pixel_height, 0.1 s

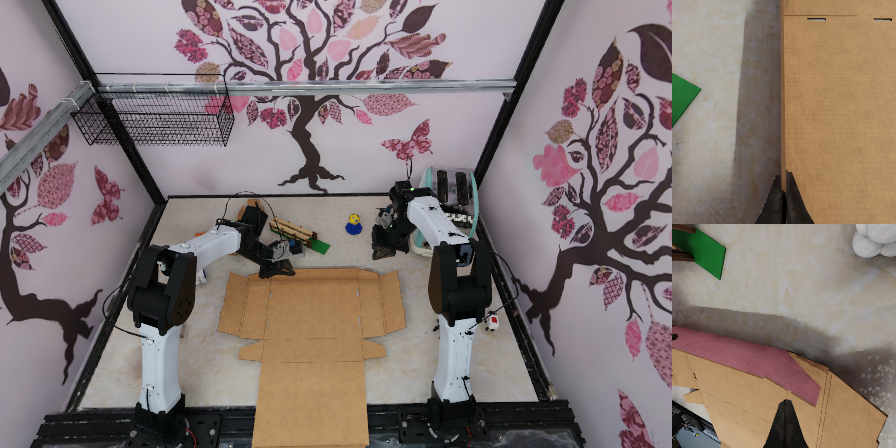R 115 773 551, -42 91 -1, 91 42 2, 0. L -130 830 533, 65 76 1, 2 -1 -100, 3. Camera 879, 0 76 65, 100 0 0

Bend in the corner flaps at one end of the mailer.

R376257095500500500500 L291272049500500500497
